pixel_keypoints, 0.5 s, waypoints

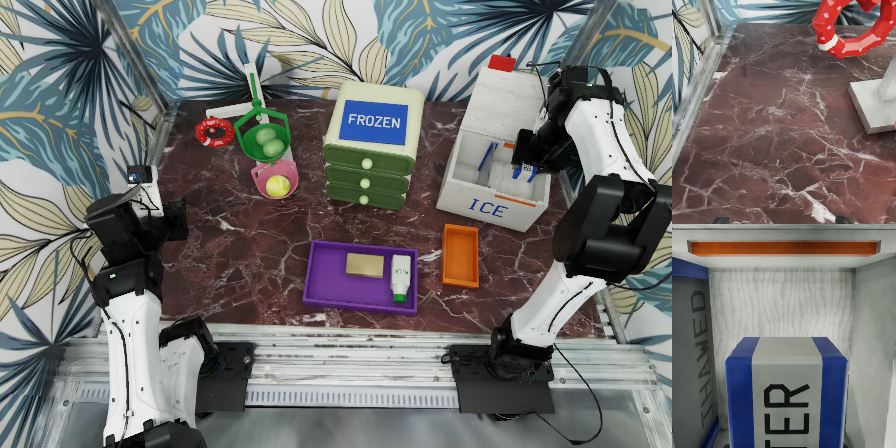R 423 -127 836, 10 29 95, 95 27 -18, 40. L -333 -41 754, -6 -53 84, 100 -6 3, 44. Camera 844, -2 -48 -88

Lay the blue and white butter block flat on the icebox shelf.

R698411580666441568688449570 L313520500353468500318471500
